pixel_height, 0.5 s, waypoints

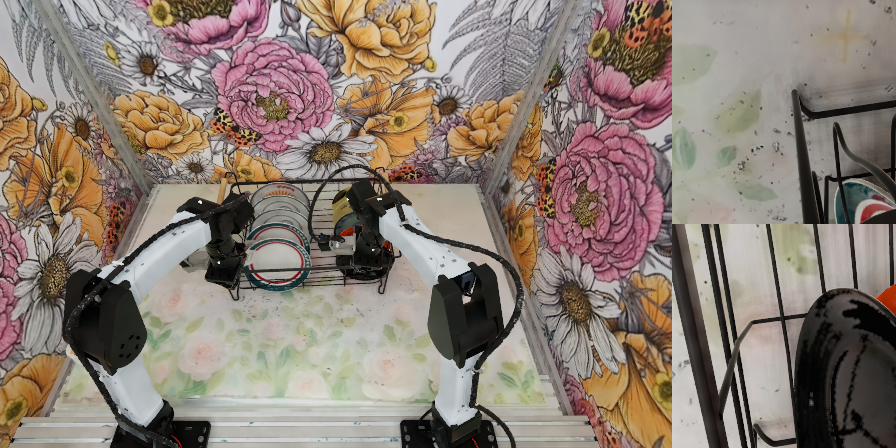R 59 747 486, -16 98 13, 5 -12 99, 35. L -249 758 443, -4 100 2, 10 -1 99, 35. Camera 882, 0 77 63, 100 0 0

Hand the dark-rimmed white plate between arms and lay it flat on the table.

R361257176506500504501 L231268168514505497501
